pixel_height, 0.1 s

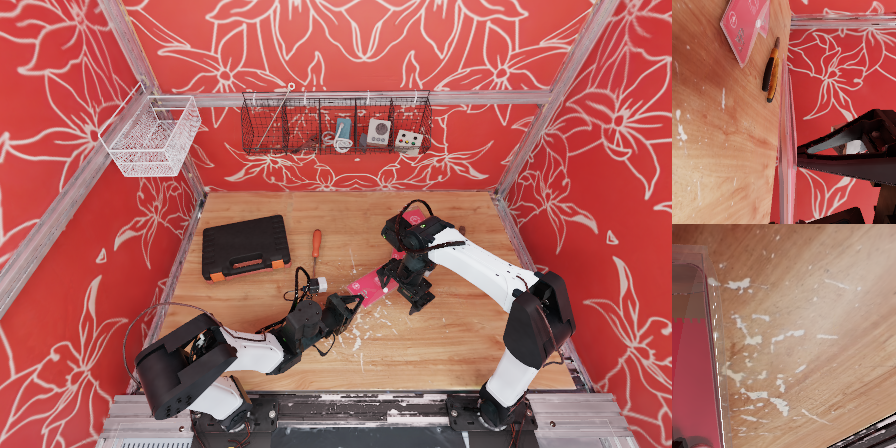R 156 749 374, -15 98 -13, 65 0 -76, 93. L 52 749 366, 76 21 61, 18 -98 11, 8. Camera 875, -1 77 64, 100 1 0

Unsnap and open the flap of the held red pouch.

R402299129496499497500 L358298129501496499492
